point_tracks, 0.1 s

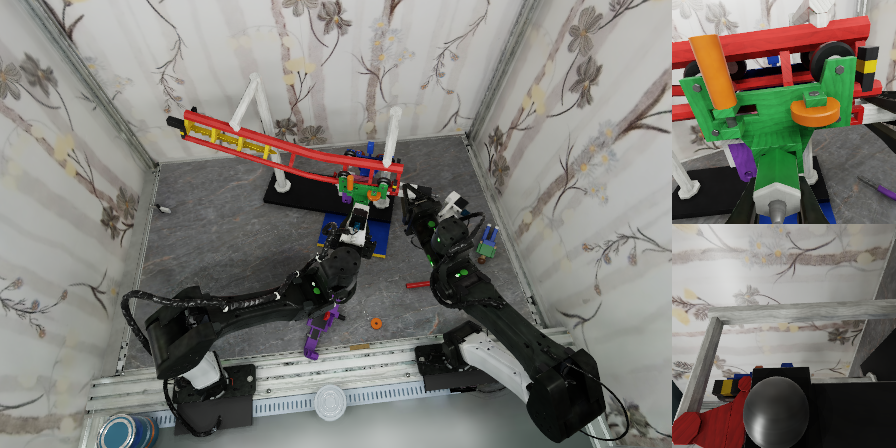R 165 -76 816, -31 -82 48, -1 51 86, 19. L 50 -22 801, 24 -82 52, 96 27 -2, 25. Camera 961, -2 -51 -86
0: (429.6, 234.3, 0.758)
1: (408.4, 186.4, 0.799)
2: (405.3, 196.4, 0.833)
10: (345.8, 260.0, 0.738)
11: (367.3, 217.0, 0.801)
12: (348.2, 211.6, 0.802)

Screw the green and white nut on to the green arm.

0: (430.6, 233.9, 0.758)
1: (408.8, 188.0, 0.805)
2: (406.9, 194.1, 0.826)
10: (347.3, 258.9, 0.732)
11: (366.2, 212.9, 0.787)
12: (352.9, 210.9, 0.794)
